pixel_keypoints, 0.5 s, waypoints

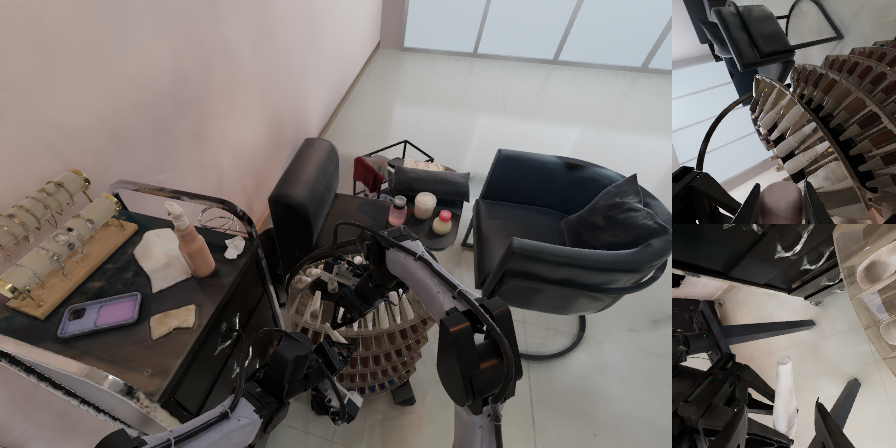R 10 217 742, -57 73 37, 51 -4 86, 42. L 25 283 736, 70 -6 71, -47 70 53, 27. Camera 1111, -2 -70 -71

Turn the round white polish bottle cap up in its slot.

R528602519490660522503648513 L470722500507697496515685504
